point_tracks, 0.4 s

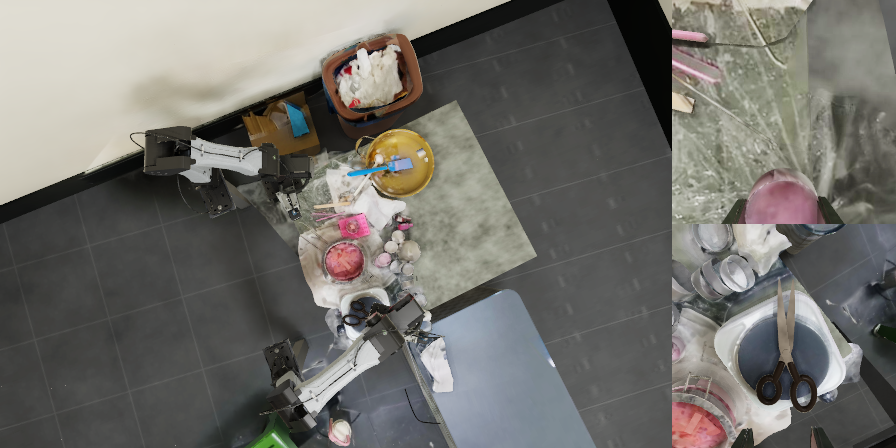R 114 254 1298, 6 10 99, -25 96 -9, 32. L -137 -80 1462, 12 38 92, -92 40 -4, 36. Camera 1489, 0 -7 -100
0: (381.8, 327.5, 1.179)
1: (382.7, 313.0, 1.300)
2: (377.9, 332.8, 1.296)
10: (279.2, 177.2, 1.352)
11: (279.7, 200.3, 1.461)
12: (297.5, 192.6, 1.463)

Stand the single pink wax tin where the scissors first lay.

0: (381.8, 327.5, 1.179)
1: (382.8, 313.0, 1.300)
2: (377.9, 332.7, 1.296)
10: (279.6, 176.6, 1.363)
11: (286.1, 197.3, 1.473)
12: (292.4, 194.5, 1.474)
